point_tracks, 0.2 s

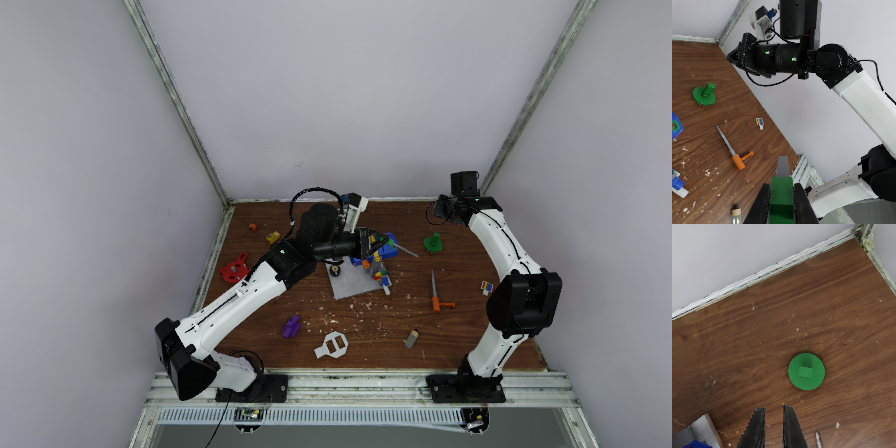R 366 -43 908, 13 -1 99, 91 40 -12, 14. L 111 36 653, 91 -9 41, 42 2 -91, 16. Camera 910, -2 -64 -77
0: (455.1, 209.7, 0.789)
1: (439.3, 209.3, 0.910)
2: (448.8, 213.2, 0.907)
10: (337.1, 244.5, 0.604)
11: (386.1, 239.3, 0.637)
12: (377.6, 238.2, 0.670)

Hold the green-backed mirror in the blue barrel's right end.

0: (448.9, 216.1, 0.824)
1: (437.7, 219.1, 0.944)
2: (446.8, 222.9, 0.936)
10: (337.1, 244.6, 0.604)
11: (384.1, 239.0, 0.644)
12: (379.5, 238.4, 0.662)
